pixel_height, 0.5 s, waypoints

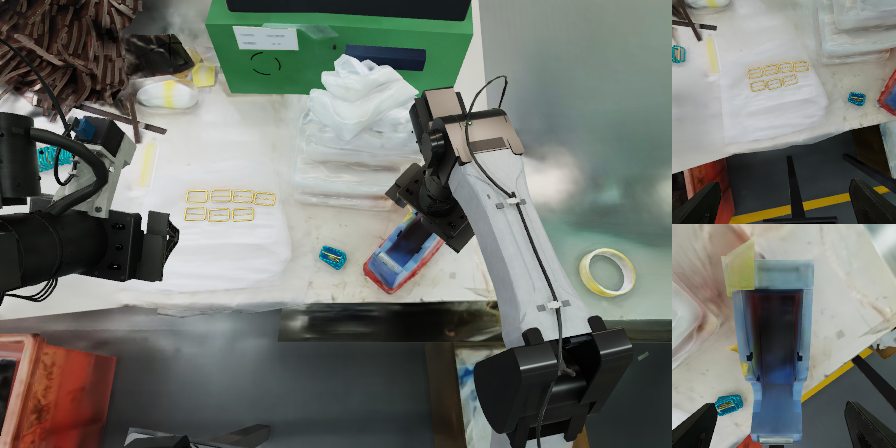R 149 609 265, 5 100 5, 72 0 -69, 92. L -230 433 176, 9 88 47, 98 -1 -17, 91. Camera 743, 0 92 39, 100 0 0

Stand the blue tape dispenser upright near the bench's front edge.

R418236052500500497501 L134231309500500500501
